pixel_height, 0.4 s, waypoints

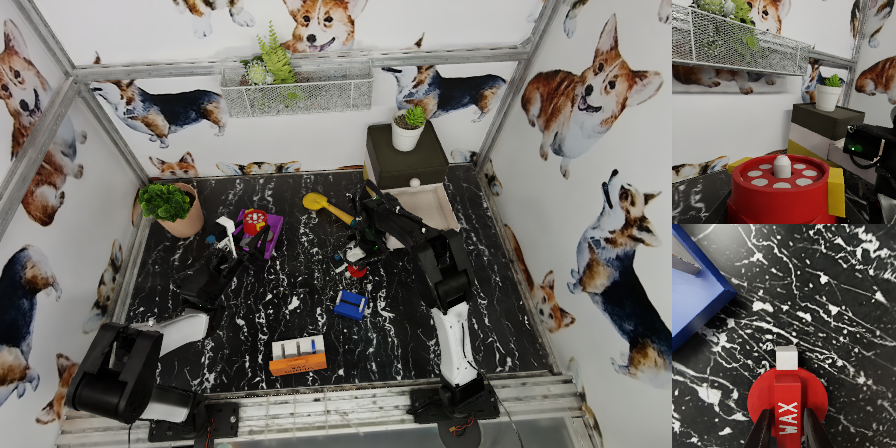R 57 920 484, -22 97 -13, -54 0 84, 22. L -197 707 478, 51 -19 84, 84 -11 -53, 56. Camera 954, -1 83 56, 100 1 0

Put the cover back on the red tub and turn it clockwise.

R364262061499498497522 L256225247500500500487
